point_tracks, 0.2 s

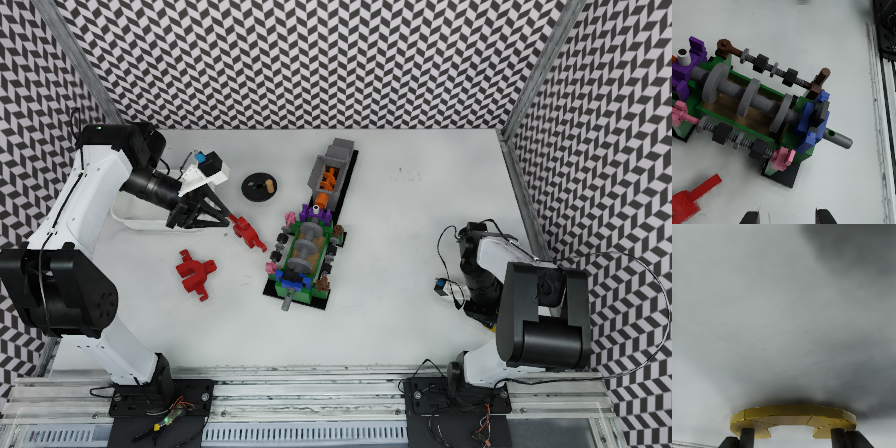R 353 204 886, 43 66 62, 47 -75 47, 45. L -218 -13 754, 78 40 48, 10 68 -73, 24. Camera 880, 1 -52 -85
0: (481.9, 284.5, 0.812)
1: (488.5, 326.9, 0.871)
2: (496.6, 302.3, 0.901)
10: (160.3, 189.5, 0.696)
11: (221.2, 225.0, 0.738)
12: (223.7, 209.6, 0.770)

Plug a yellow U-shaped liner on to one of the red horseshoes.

0: (482.4, 283.8, 0.809)
1: (491.7, 317.5, 0.879)
2: (494.2, 309.9, 0.888)
10: (159.8, 190.3, 0.693)
11: (220.5, 227.3, 0.731)
12: (223.4, 211.1, 0.768)
